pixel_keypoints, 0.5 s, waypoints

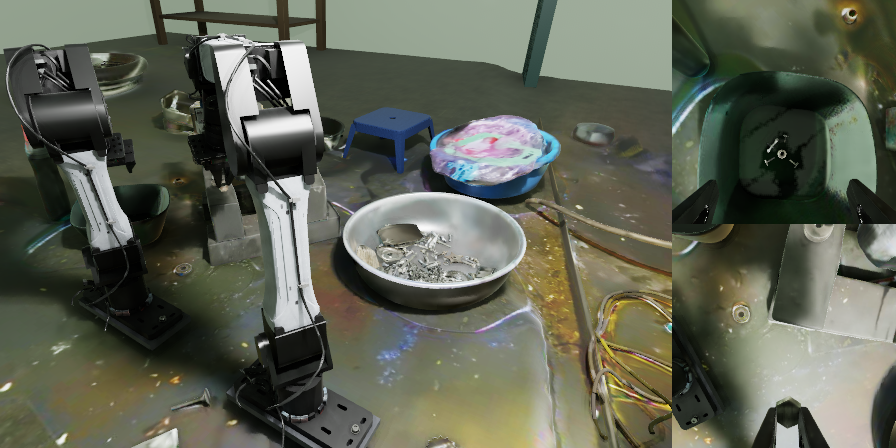R -211 -82 787, -19 65 73, 87 -24 44, 16. L -513 -119 948, -20 44 88, 93 -20 31, 88. Camera 565, 0 -86 -52

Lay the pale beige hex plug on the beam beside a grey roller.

R373346609369417605384414599 L257372500297416499249427501
